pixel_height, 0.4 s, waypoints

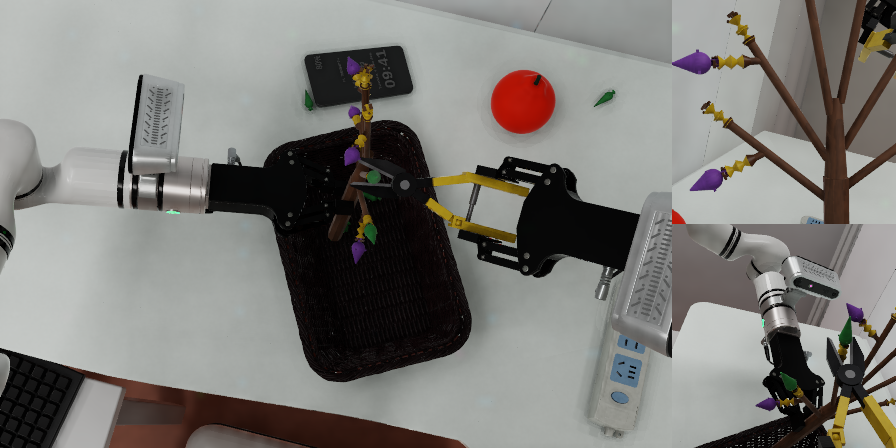R 126 641 177, -72 58 38, 26 -29 92, 49. L 6 783 225, 98 17 -4, 0 -20 -98, 15. Camera 1005, 0 97 24, 100 0 0

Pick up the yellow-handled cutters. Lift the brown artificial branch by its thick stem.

R484206364500500500493 L342198221500500500485
